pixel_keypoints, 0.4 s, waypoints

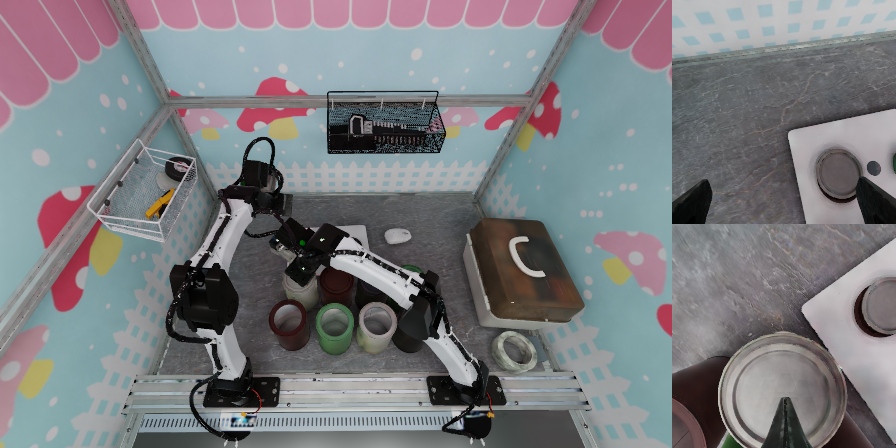R -108 142 799, -34 41 85, 51 -67 53, 0. L -200 -61 893, 8 0 100, 99 9 -8, 99. Camera 878, 0 -63 -78

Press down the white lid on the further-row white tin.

R473563537465587532469580532 L426471521458479518419475518
